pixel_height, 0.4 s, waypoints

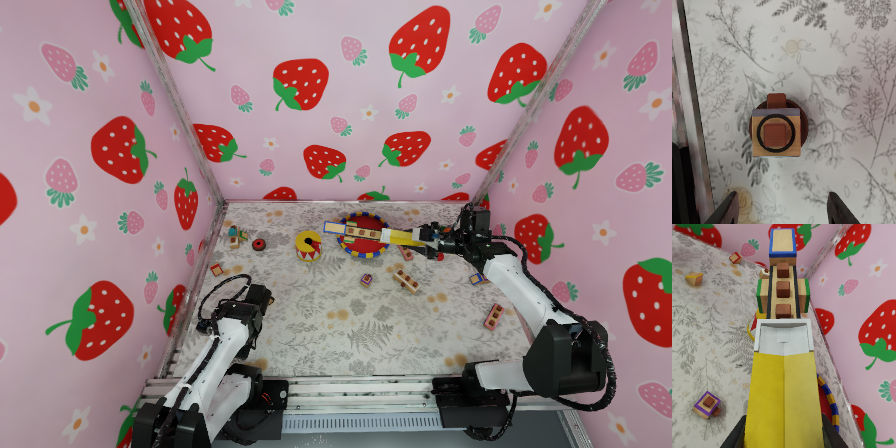R 212 635 465, -87 34 35, 15 -50 85, 38. L -275 829 233, -43 90 5, 14 1 99, 52. Camera 904, 1 78 63, 100 -2 0

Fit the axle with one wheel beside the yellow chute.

R406239269500500500462 L232342078502499508501
